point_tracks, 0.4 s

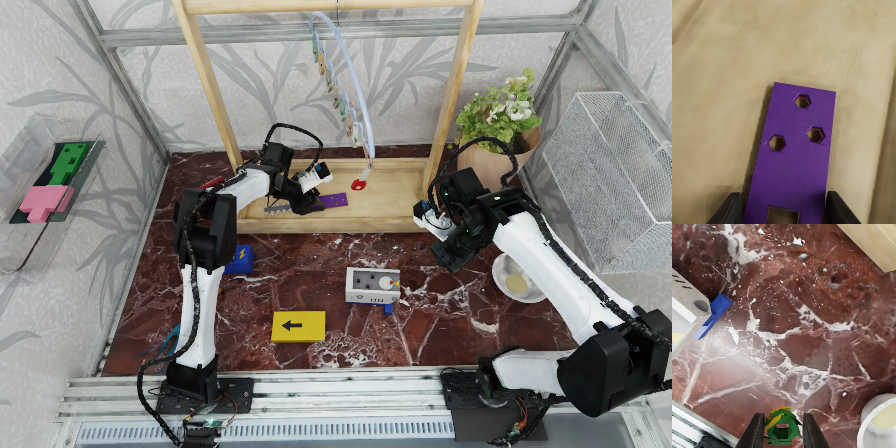R 232 74 784, -8 41 91, 78 -55 31, 21. L -51 -67 1056, 66 20 72, 34 78 -53, 49. Camera 867, -3 -56 -83
0: (467.6, 237.9, 0.675)
1: (438.0, 264.4, 0.778)
2: (451.3, 253.2, 0.791)
10: (286.5, 189.1, 0.970)
11: (322.0, 209.6, 1.038)
12: (314.6, 191.8, 1.074)

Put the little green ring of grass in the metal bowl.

0: (496.9, 238.2, 0.669)
1: (463.9, 260.2, 0.777)
2: (478.8, 253.3, 0.784)
10: (285.8, 189.2, 0.970)
11: (319.5, 204.5, 1.048)
12: (316.5, 197.3, 1.063)
